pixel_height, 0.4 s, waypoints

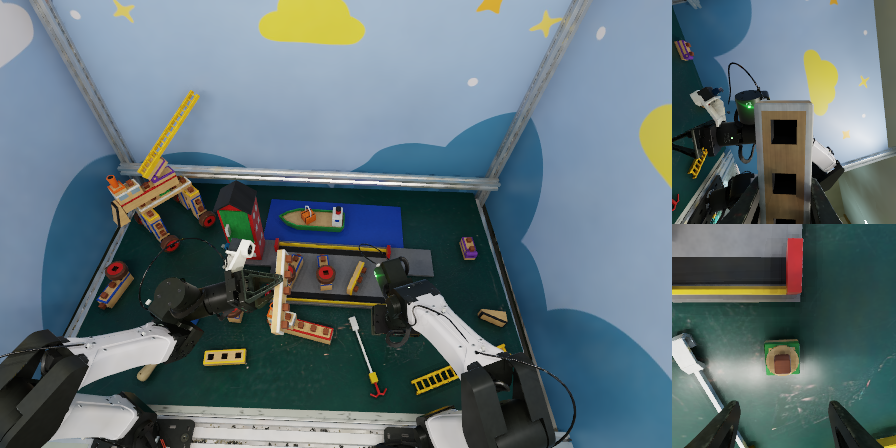R 164 842 354, 2 98 19, 100 -2 -3, 62. L -90 625 354, 96 -23 19, -18 -95 -23, 31. Camera 901, 3 78 62, 100 -3 0

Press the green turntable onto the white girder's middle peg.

R389326041506499502501 L279281276500500500469
